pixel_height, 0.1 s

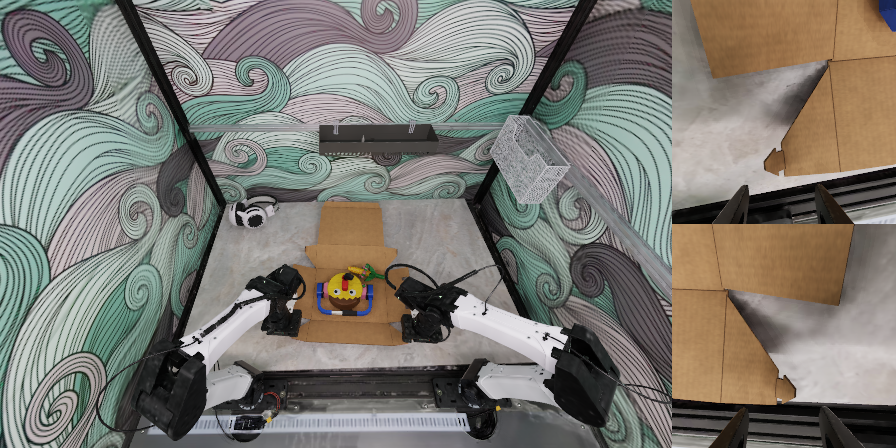R 215 820 259, -11 99 -2, 99 11 -2, 46. L -146 818 275, 11 99 -5, 99 -11 -11, 42. Camera 890, -1 76 65, 100 1 0

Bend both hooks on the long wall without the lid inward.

R410338063502499501501 L291331063501498500500
